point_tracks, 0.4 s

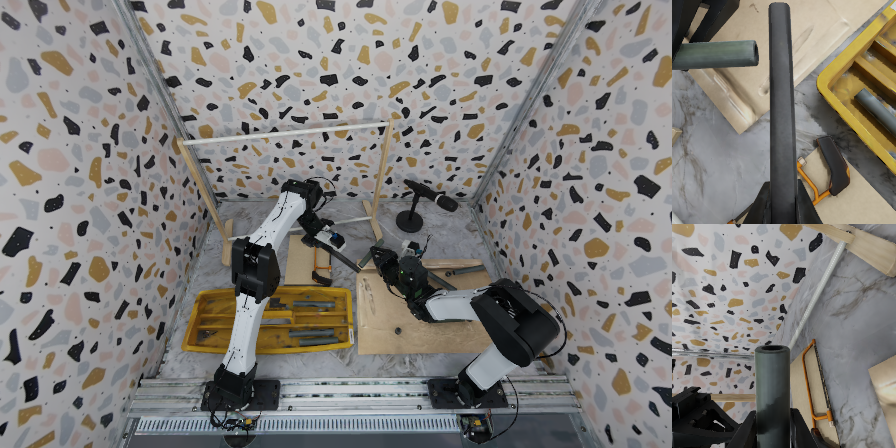R 124 89 897, -47 -52 71, 31 66 68, 19. L -16 82 888, 50 71 50, -65 69 -33, 14. Camera 894, 1 -64 -77
0: (397.9, 275.9, 0.811)
1: (373.2, 248.0, 0.883)
2: (375.8, 255.2, 0.910)
10: (310.8, 223.1, 0.828)
11: (327.6, 253.7, 0.883)
12: (334.6, 245.9, 0.894)

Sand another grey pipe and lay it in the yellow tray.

0: (398.6, 272.3, 0.802)
1: (375.2, 243.6, 0.874)
2: (376.3, 247.2, 0.889)
10: (311.5, 223.6, 0.827)
11: (329.7, 252.6, 0.883)
12: (333.8, 248.1, 0.890)
